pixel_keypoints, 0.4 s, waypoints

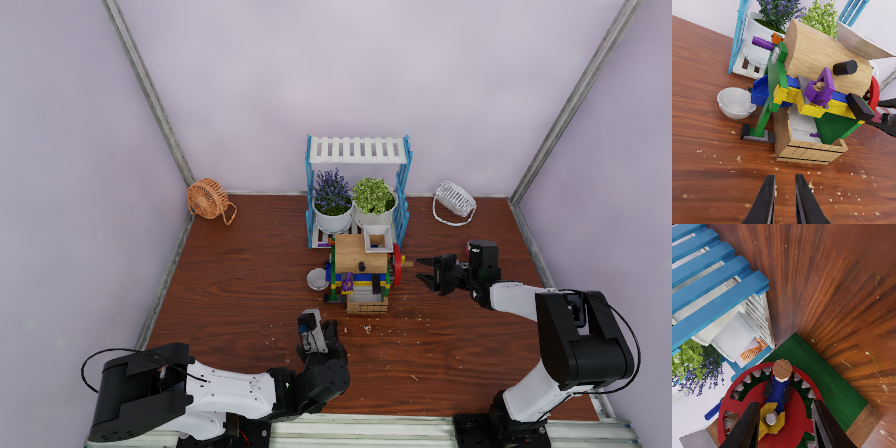R 235 123 930, -68 -10 73, 2 99 15, 39. L -13 239 790, 21 -55 81, 92 -16 -36, 15. Camera 882, 0 -63 -77

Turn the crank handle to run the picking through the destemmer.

R616575521577544520577578521 L482719500500650502489651499
